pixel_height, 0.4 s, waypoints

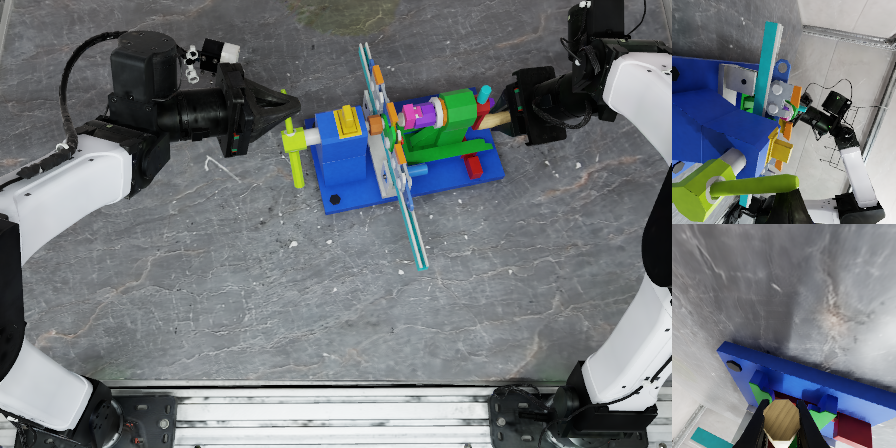R 251 765 423, -41 88 23, 20 34 -92, 20. L -52 650 377, 90 31 29, 24 -93 27, 0. Camera 815, 1 95 32, 100 -1 0

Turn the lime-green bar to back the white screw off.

R499119050500500500496 L285105124495501502500
